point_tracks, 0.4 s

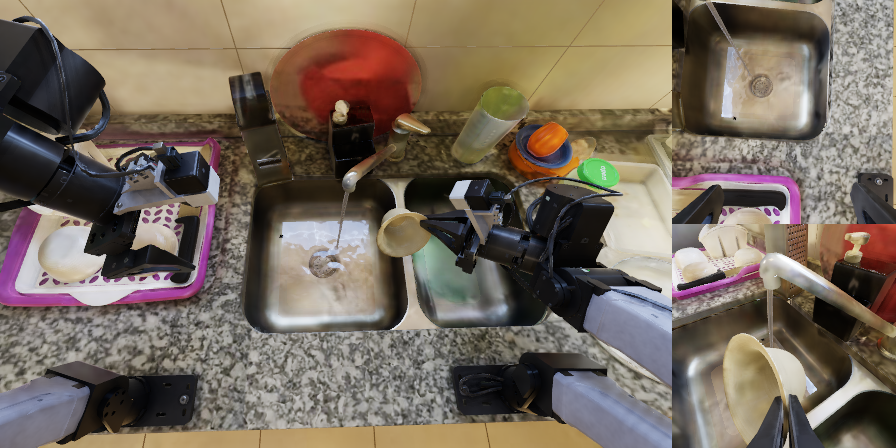R 156 -3 500, -80 -29 52, 52 -77 38, 5. L -186 9 374, 49 38 79, 9 87 -48, 91. Camera 710, 1 -42 -91
0: (506.9, 245.6, 0.437)
1: (425.5, 228.2, 0.495)
2: (431.4, 216.9, 0.504)
10: (77.5, 186.0, 0.279)
11: (182.2, 273.0, 0.348)
12: (194.8, 195.0, 0.400)

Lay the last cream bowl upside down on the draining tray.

0: (500.4, 245.4, 0.424)
1: (415.6, 230.0, 0.470)
2: (419.3, 218.5, 0.474)
10: (109.8, 180.3, 0.275)
11: (211.9, 271.0, 0.337)
12: (229.8, 188.0, 0.386)
